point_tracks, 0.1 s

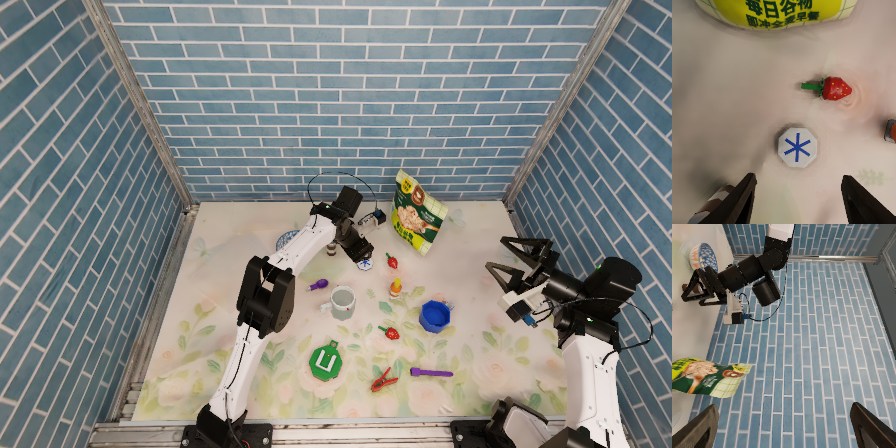R 335 64 705, -79 -47 40, -2 -62 -78, 91. L 75 71 1007, 43 38 82, 50 66 -56, 65. Camera 916, 1 -63 -77
0: (560.5, 287.2, 0.657)
1: (490.4, 269.3, 0.748)
2: (509.3, 239.5, 0.661)
10: (345.0, 234.0, 0.909)
11: (369.7, 258.8, 0.983)
12: (354.1, 238.5, 1.031)

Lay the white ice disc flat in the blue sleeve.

0: (560.5, 287.2, 0.657)
1: (490.3, 269.2, 0.748)
2: (509.4, 239.5, 0.661)
10: (343.9, 237.6, 0.917)
11: (368.3, 262.7, 0.990)
12: (353.0, 242.3, 1.039)
